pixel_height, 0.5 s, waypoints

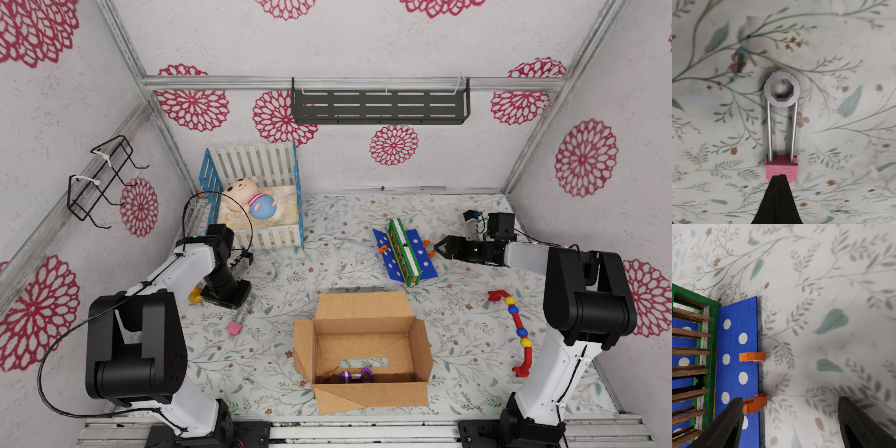R 328 767 534, -44 70 56, 89 44 14, 71. L -269 737 341, 0 100 -1, 96 -1 -27, 0. Camera 803, -1 77 64, 100 1 0

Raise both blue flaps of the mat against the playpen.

R444249030499498503499 L235305065500500500501
